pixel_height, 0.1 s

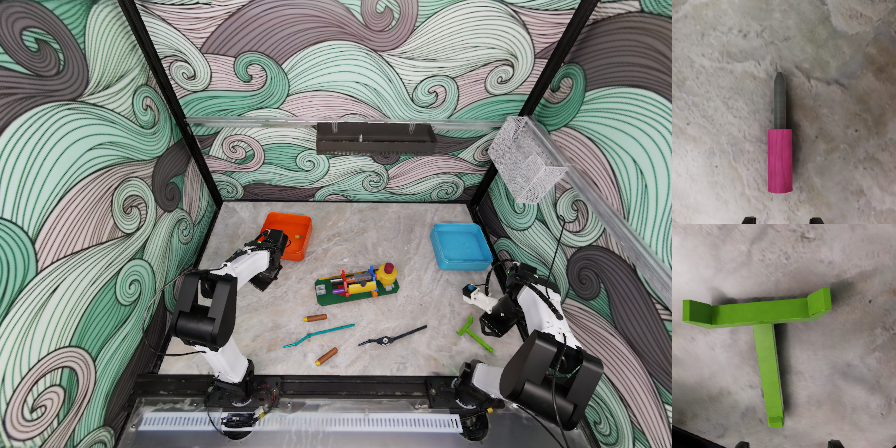R 455 808 288, 2 100 -2, 81 0 58, 36. L -245 834 455, -34 92 20, 50 -1 87, 26. Camera 887, 0 76 65, 100 -1 0

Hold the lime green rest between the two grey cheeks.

R488330077500492499499 L262280053500500500501
